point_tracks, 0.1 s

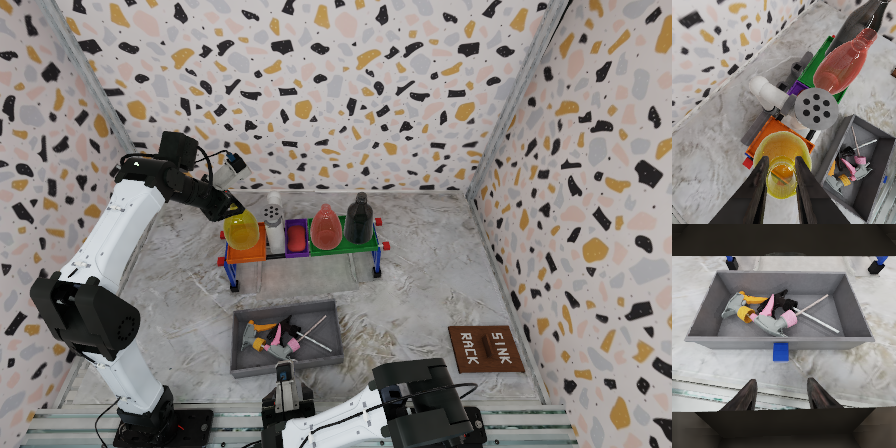R -102 368 729, -13 -17 98, 99 -12 11, 55. L -239 -43 798, 48 19 86, 65 58 -49, 26. Camera 873, 1 -64 -77
0: (289.5, 434.1, 0.612)
1: (272.6, 393.9, 0.725)
2: (306.8, 387.9, 0.734)
10: (195.0, 193.0, 0.695)
11: (241.9, 211.6, 0.787)
12: (232.3, 201.1, 0.809)

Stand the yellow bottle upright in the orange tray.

0: (290.4, 435.7, 0.617)
1: (274.1, 392.7, 0.730)
2: (308.2, 387.2, 0.737)
10: (195.0, 193.1, 0.695)
11: (240.6, 210.3, 0.790)
12: (233.5, 202.5, 0.806)
